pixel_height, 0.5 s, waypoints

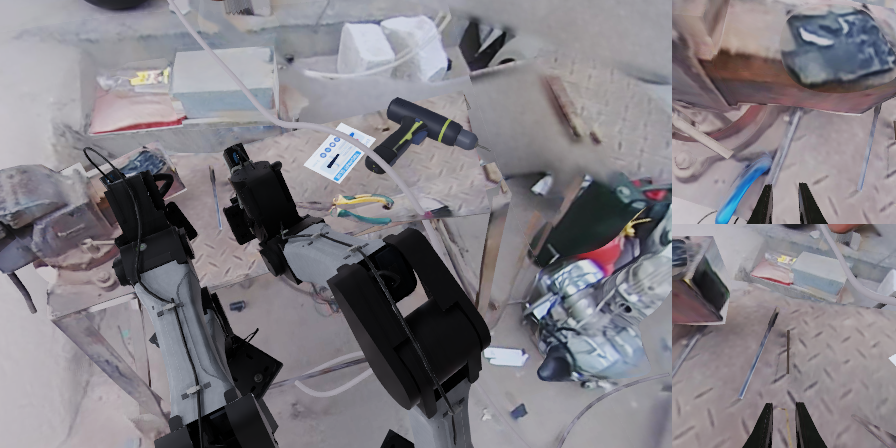R -154 685 473, -43 56 71, 86 0 51, 18. L -298 684 411, -38 72 58, 77 -10 63, 20. Camera 771, 0 85 53, 100 0 0

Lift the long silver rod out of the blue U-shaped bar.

R244193104503500502501 L155231087500500500501
